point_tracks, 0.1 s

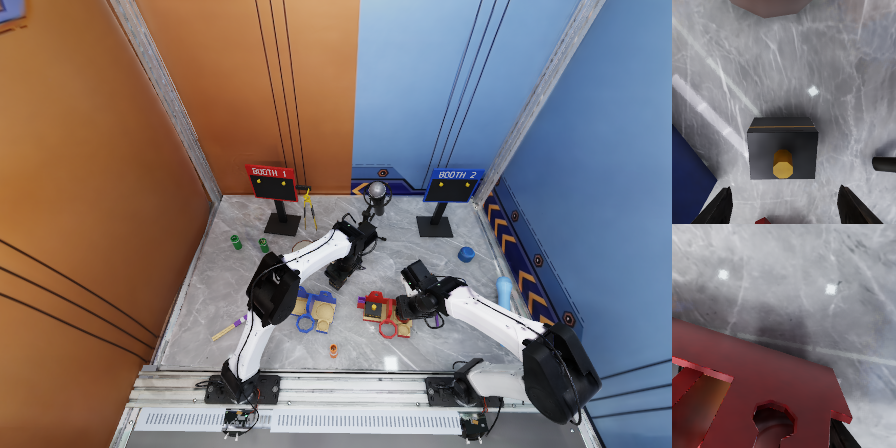R 220 272 864, -15 46 87, 98 -2 18, 52. L 18 169 920, -10 54 83, 64 -61 47, 67. Camera 892, -1 -63 -78
0: (422.8, 303.2, 0.759)
1: (395.5, 312.0, 0.857)
2: (417.1, 310.4, 0.870)
10: (345.9, 259.1, 0.820)
11: (349.5, 266.0, 0.941)
12: (333.0, 284.2, 0.900)

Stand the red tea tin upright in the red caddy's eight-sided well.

0: (420.3, 303.7, 0.762)
1: (396.4, 312.3, 0.864)
2: (416.2, 310.9, 0.872)
10: (345.9, 259.1, 0.820)
11: (349.3, 266.1, 0.940)
12: (332.9, 284.2, 0.899)
